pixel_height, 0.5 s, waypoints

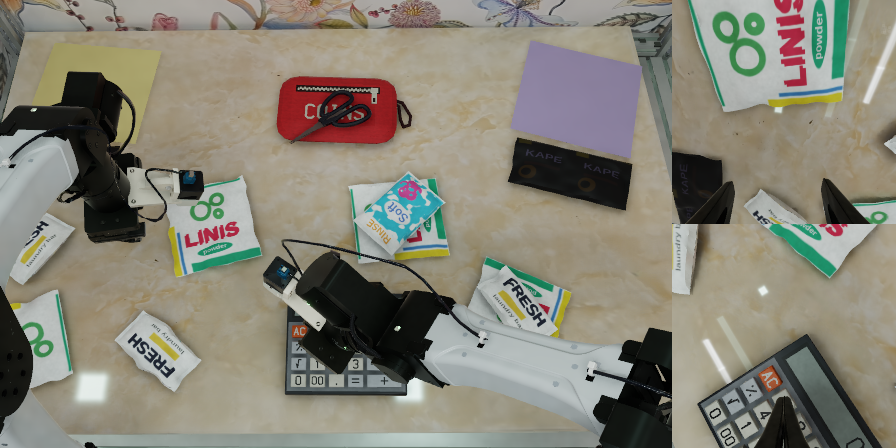R -36 793 230, -46 84 30, 54 0 84, 0. L -289 766 372, 1 100 10, 15 10 -98, 60. Camera 864, -1 91 42, 100 1 0

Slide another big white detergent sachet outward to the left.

R314321071500500500500 L220197088488503501501
